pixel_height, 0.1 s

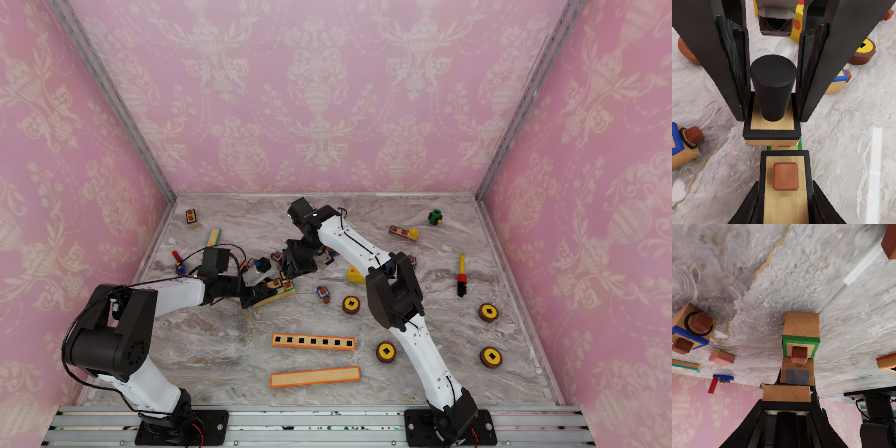R -146 784 477, -55 82 -16, 38 8 -92, 30. L -193 821 450, 75 59 29, 37 -1 -93, 31. Camera 872, -1 77 64, 100 1 0

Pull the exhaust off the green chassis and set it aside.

R288272090501500500489 L272288051500500500487
